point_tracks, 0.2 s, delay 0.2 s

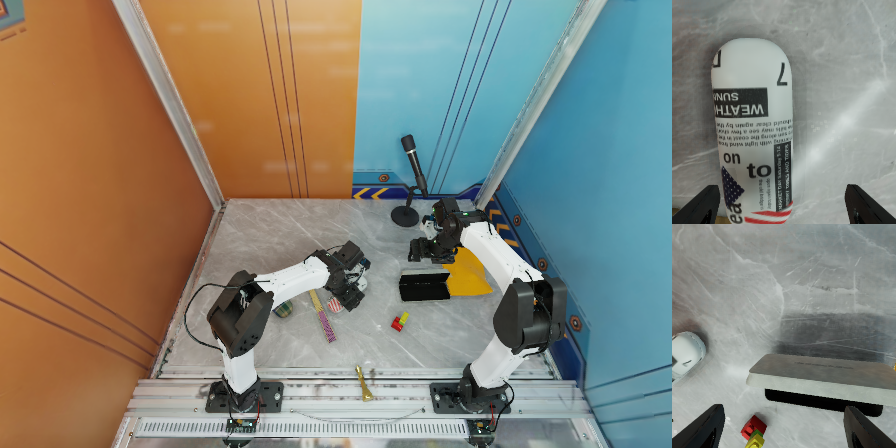R 275 112 874, -21 48 85, 98 9 19, 78. L 34 228 880, 24 53 81, 65 53 -54, 82. Camera 880, 0 -65 -76
0: (442.9, 243.4, 0.772)
1: (408.1, 258.3, 0.865)
2: (436.5, 260.4, 0.884)
10: (337.6, 281.7, 0.783)
11: (357.5, 306.2, 0.853)
12: (336.3, 284.7, 0.908)

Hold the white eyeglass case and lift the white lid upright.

0: (447.5, 243.6, 0.763)
1: (412.9, 258.4, 0.860)
2: (441.8, 259.0, 0.877)
10: (335.9, 274.6, 0.771)
11: (357.1, 296.6, 0.848)
12: (334.9, 275.2, 0.899)
